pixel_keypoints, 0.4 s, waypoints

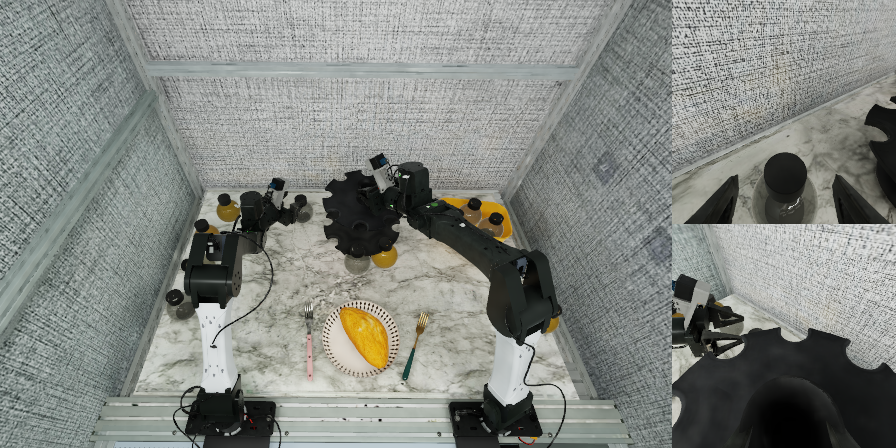R 82 -96 900, -61 -30 74, 76 -50 43, 38. L -139 -81 1044, 56 -50 66, 82 44 -36, 67. Camera 888, 0 -63 -77

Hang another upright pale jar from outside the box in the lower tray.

R561464500523455502535443498 L439491542475473538452455540
